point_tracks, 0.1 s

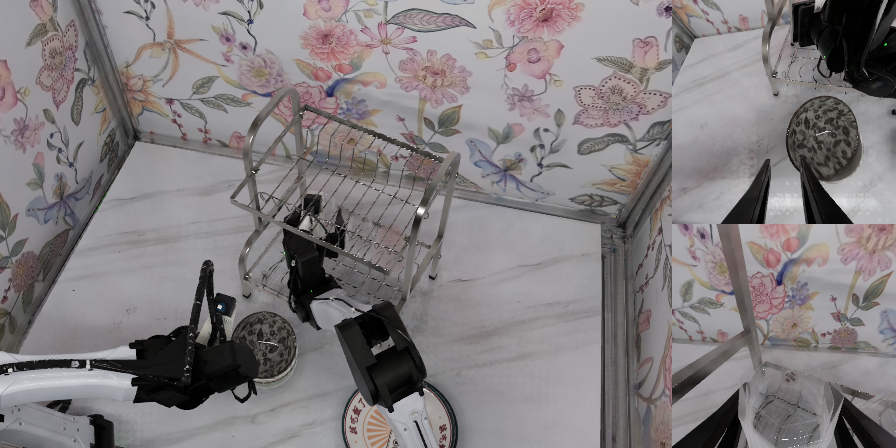R -33 -23 1371, 15 -71 68, 99 11 -10, 75. L -190 206 1158, 13 -18 98, 96 26 -8, 30. Camera 1204, 0 -59 -80
0: (309.2, 257.2, 1.289)
1: (296.3, 210.2, 1.376)
2: (343.0, 215.4, 1.366)
10: (201.6, 372.0, 1.041)
11: (238.5, 348.7, 1.156)
12: (210.8, 340.6, 1.160)

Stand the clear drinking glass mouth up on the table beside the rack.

0: (309.2, 257.2, 1.289)
1: (297.7, 210.4, 1.375)
2: (341.7, 215.3, 1.367)
10: (204.2, 369.5, 1.049)
11: (240.8, 347.1, 1.164)
12: (213.6, 338.8, 1.168)
